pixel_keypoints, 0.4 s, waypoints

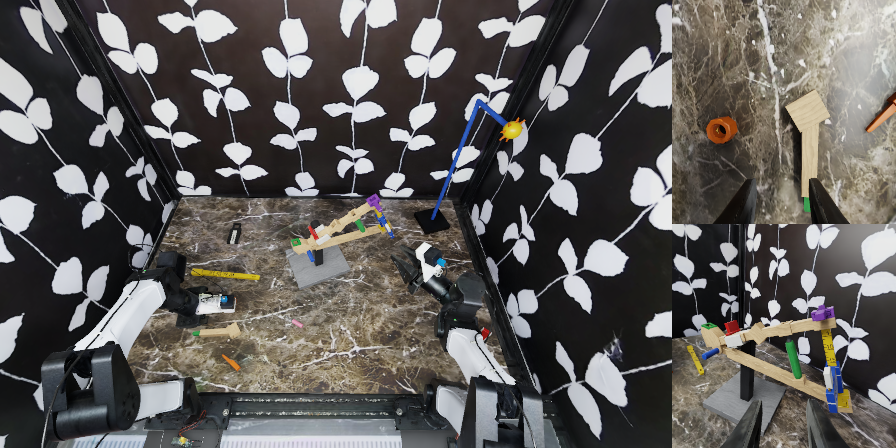R 162 78 774, -70 -60 39, 72 -60 35, 33. L -346 255 842, 26 53 81, 5 83 -56, 37. Camera 892, 1 -64 -77

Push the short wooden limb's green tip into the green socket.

R601595510557557512568541511 L346624497371667486376632497
